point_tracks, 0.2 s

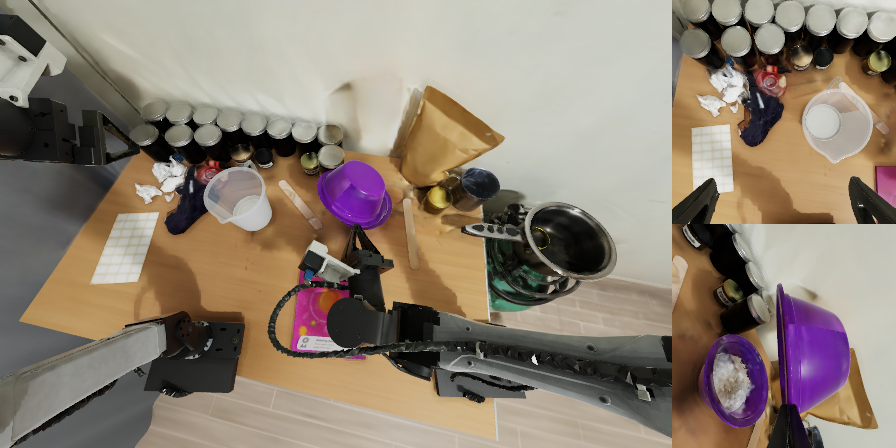R 41 13 424, -7 -87 49, 42 -47 -77, 3. L -348 -114 317, 0 -14 99, 100 5 0, 93. Camera 572, 0 -38 -92
0: (365.8, 293.7, 0.365)
1: (354.3, 233.4, 0.433)
2: (360.1, 228.1, 0.415)
10: (-45.1, 117.3, 0.198)
11: (137.0, 148.2, 0.317)
12: (59.5, 144.3, 0.316)

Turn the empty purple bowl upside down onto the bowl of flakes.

0: (368.4, 284.7, 0.380)
1: (360.1, 227.7, 0.448)
2: (363.3, 222.9, 0.431)
